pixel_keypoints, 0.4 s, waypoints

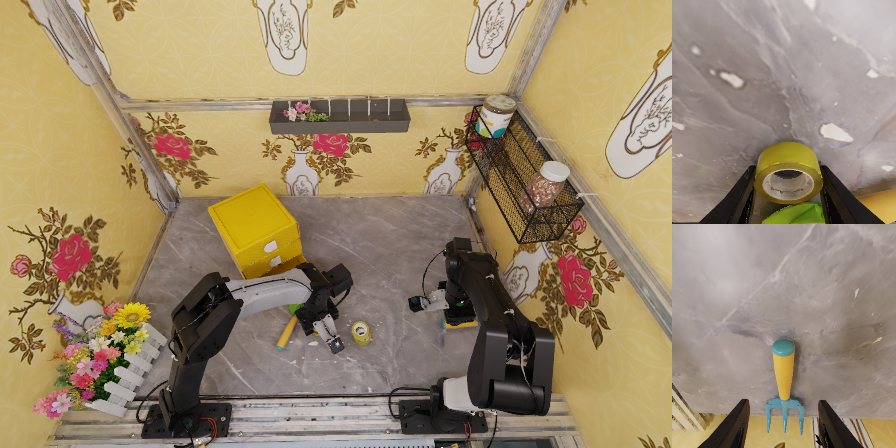R 311 239 841, 15 64 76, -2 -76 65, 51. L -50 288 893, 1 65 76, -85 40 -33, 48. Camera 885, -2 -65 -76

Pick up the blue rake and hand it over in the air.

R618613538616659538610627530 L476599450469637462488621459
